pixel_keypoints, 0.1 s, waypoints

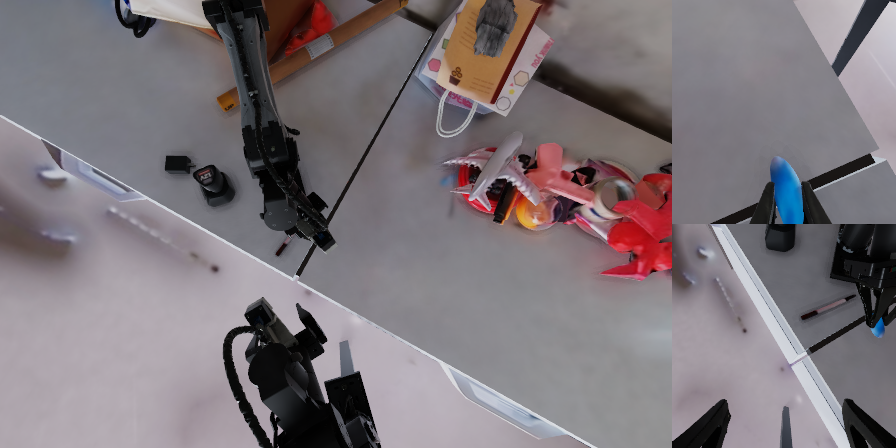R -102 179 612, -33 -41 85, 86 -51 9, 81. L -32 30 744, 45 61 65, -77 64 -7, 19. Camera 812, 0 -17 -99

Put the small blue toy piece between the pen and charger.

R461725502420670500470624501 L426451475432503509446501504
